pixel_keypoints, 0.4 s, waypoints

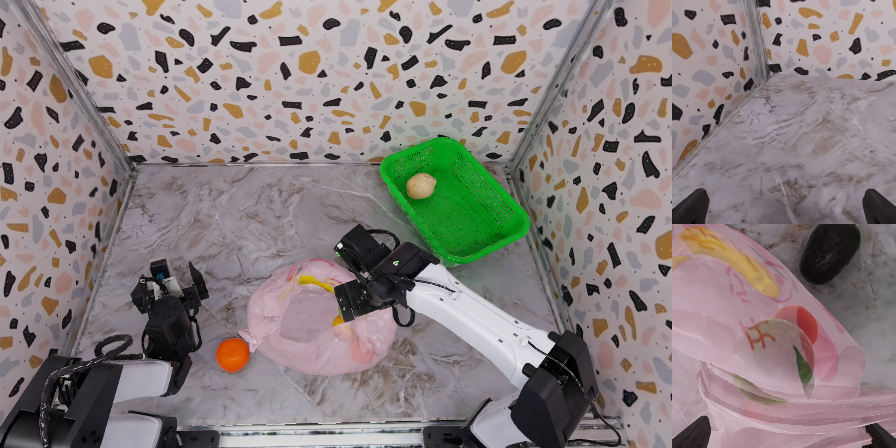R 63 151 821, -11 33 94, 94 -29 21, 93. L -367 109 889, -39 -65 65, 92 -26 29, 94. Camera 924, 1 -56 -83

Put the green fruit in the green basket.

R529611604494637591544611590 L341639500
